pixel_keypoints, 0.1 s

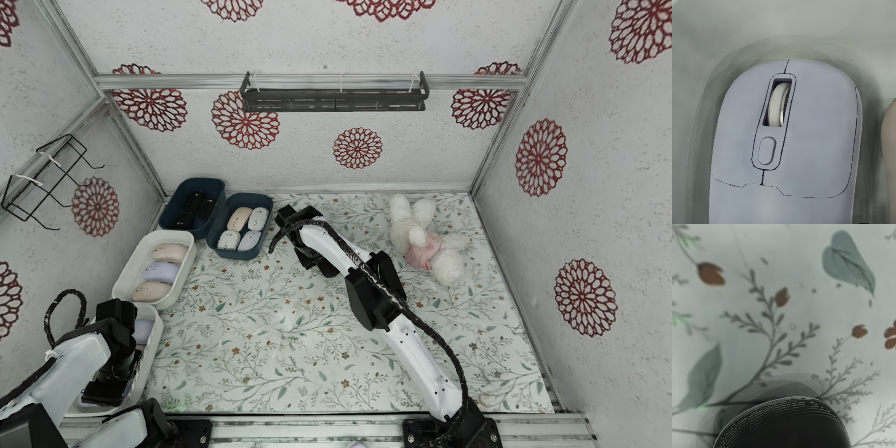R -41 99 916, 23 36 90, 86 -52 -1, 58. L -500 366 673, -46 70 54, -5 -63 77, 56. Camera 796, 0 -64 -77

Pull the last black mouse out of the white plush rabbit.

R473531499477556500494540499 L282709514284723503269767518
